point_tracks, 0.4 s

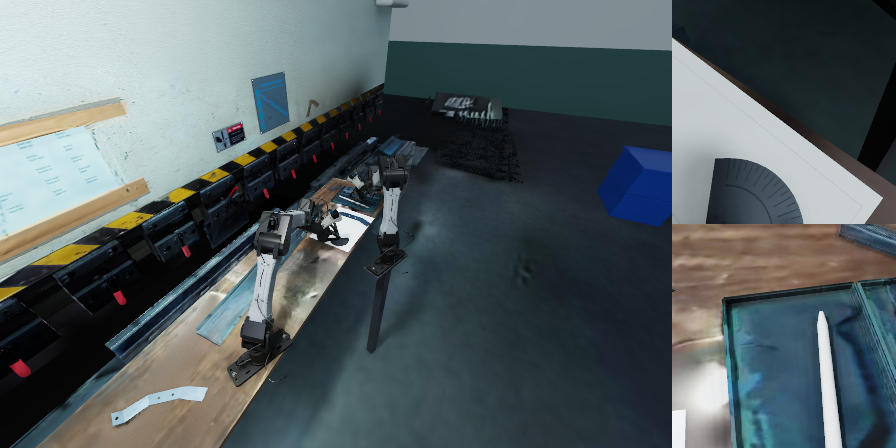R 92 -161 1450, -61 14 78, 61 -56 57, 32. L 1 48 1187, 80 31 51, 21 66 -72, 42. Camera 844, 0 -79 -62
0: (367.9, 189.5, 1.356)
1: (349.9, 197.1, 1.435)
2: (355.3, 192.5, 1.465)
10: (313.8, 226.7, 1.126)
11: (337.7, 239.5, 1.165)
12: (334.8, 230.1, 1.210)

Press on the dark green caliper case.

0: (368.6, 188.6, 1.329)
1: (349.8, 195.6, 1.407)
2: (355.2, 190.7, 1.436)
10: (311.9, 223.5, 1.088)
11: (337.1, 236.1, 1.127)
12: (334.3, 226.0, 1.171)
